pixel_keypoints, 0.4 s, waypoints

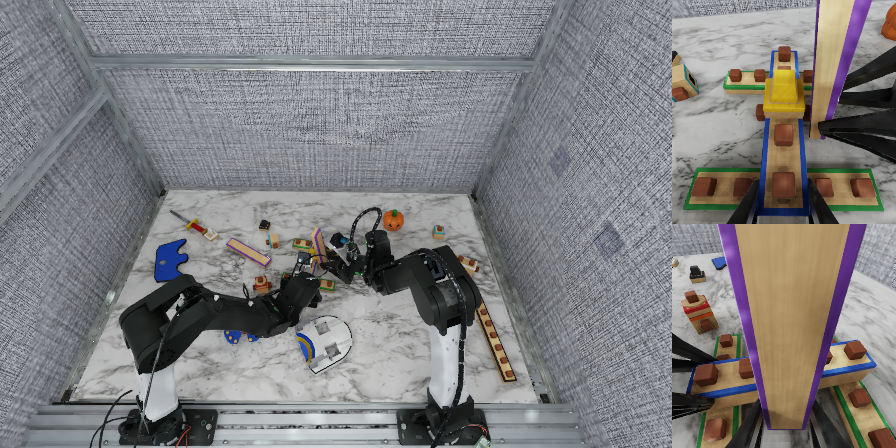R -29 106 971, -87 -6 49, 38 -72 58, 31. L -83 155 943, 15 -30 94, 98 16 -10, 31. Camera 869, 1 -64 -77

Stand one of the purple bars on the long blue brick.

R528562495490559506493550487 L460614501475583502468581499
